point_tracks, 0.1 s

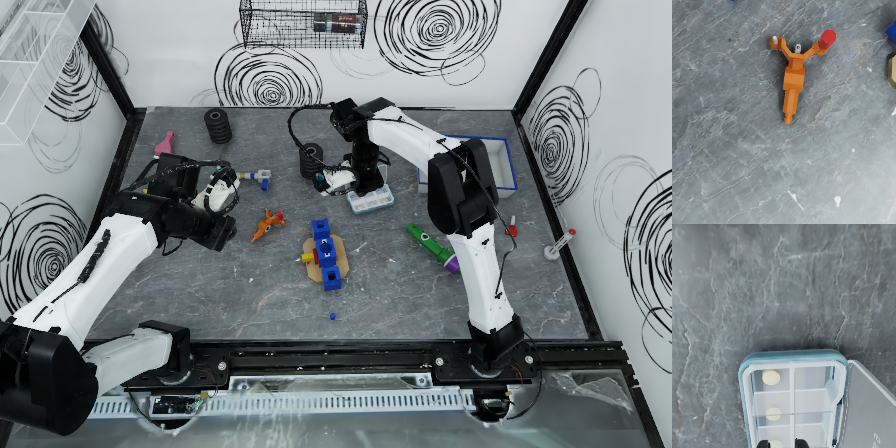R 60 -79 982, -2 50 87, -29 -83 47, 13. L -233 6 826, 21 9 97, 88 42 -23, 50. Camera 860, 3 -53 -85
0: (364.7, 159.7, 0.878)
1: (363.0, 196.9, 0.974)
2: (358.6, 185.9, 0.990)
10: (187.6, 221.3, 0.709)
11: (235.3, 234.5, 0.818)
12: (207.4, 219.9, 0.834)

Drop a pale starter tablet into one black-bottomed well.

0: (365.0, 160.8, 0.883)
1: (363.1, 198.8, 0.977)
2: (358.6, 188.4, 0.993)
10: (187.6, 221.3, 0.710)
11: (235.5, 234.7, 0.818)
12: (207.1, 219.8, 0.834)
